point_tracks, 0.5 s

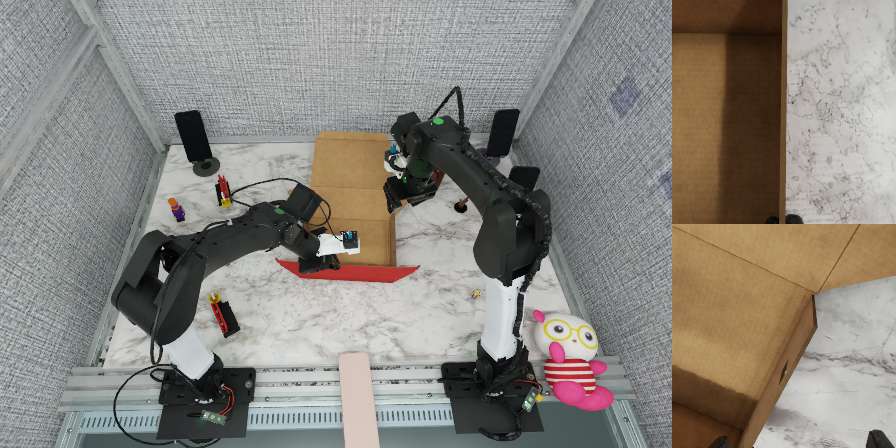R 162 -45 889, -11 51 85, 93 -25 27, 59. L -2 96 858, 60 47 65, -6 83 -55, 2. Camera 856, 0 -55 -84
0: (416.8, 174.8, 0.786)
1: (387.7, 209.4, 0.878)
2: (415.9, 201.8, 0.899)
10: (301.9, 242.6, 0.780)
11: (335.0, 268.9, 0.852)
12: (335.6, 260.4, 0.864)

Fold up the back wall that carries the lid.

0: (422.7, 161.8, 0.815)
1: (392.4, 199.3, 0.897)
2: (410.3, 183.0, 0.937)
10: (301.7, 243.7, 0.784)
11: (333.9, 269.6, 0.857)
12: (334.4, 262.1, 0.868)
